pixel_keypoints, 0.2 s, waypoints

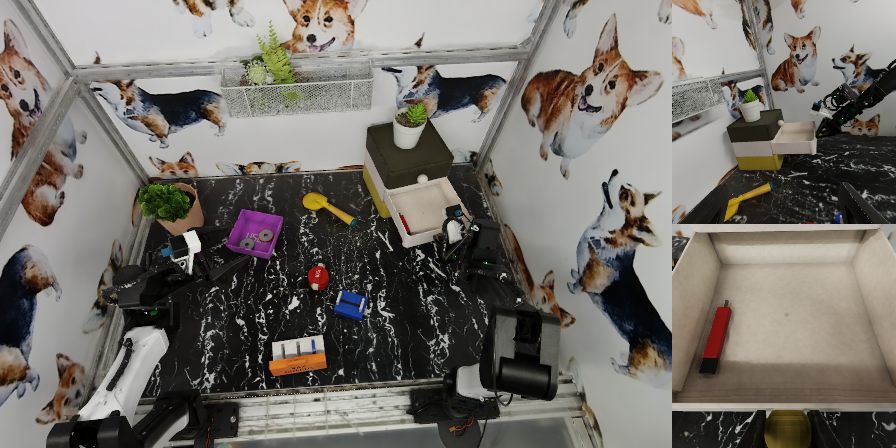R 291 37 988, -22 -31 92, 96 -24 15, 29. L -205 40 725, 87 -48 13, 49 80 -34, 75. Camera 954, -1 -56 -83

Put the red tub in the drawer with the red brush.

R628546502592527500615518504 L340570503405559501386497504
